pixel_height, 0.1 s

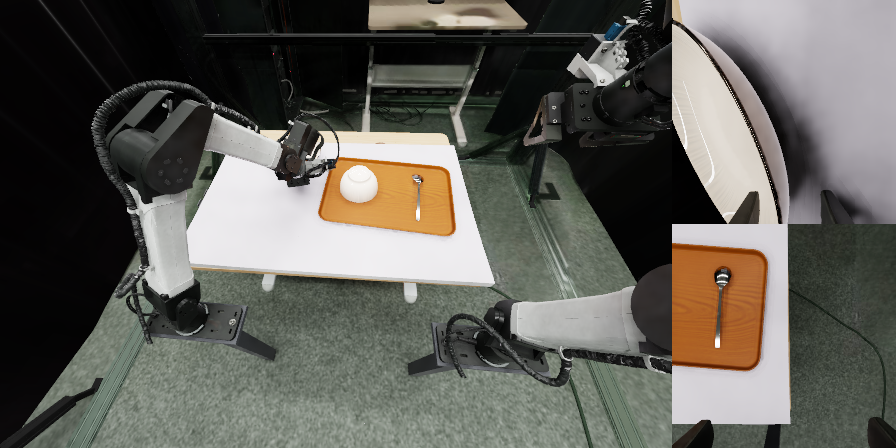R 360 263 342, 3 89 45, 100 0 -9, 86. L -140 535 578, -13 72 68, 12 70 -71, 34. Camera 559, -3 82 57, 100 3 0

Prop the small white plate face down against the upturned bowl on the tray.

R559139296500500500501 L298168026501501499501
